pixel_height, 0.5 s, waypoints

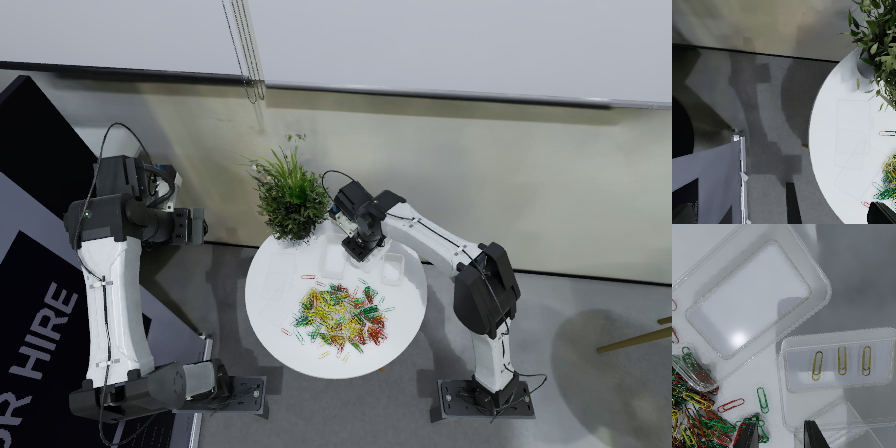R 45 821 437, -13 98 15, 71 -1 71, 26. L -327 617 383, 2 88 47, 100 -2 0, 92. Camera 924, -2 84 54, 100 2 0

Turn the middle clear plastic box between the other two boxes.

R363258062495490498500 L182229307500500500500
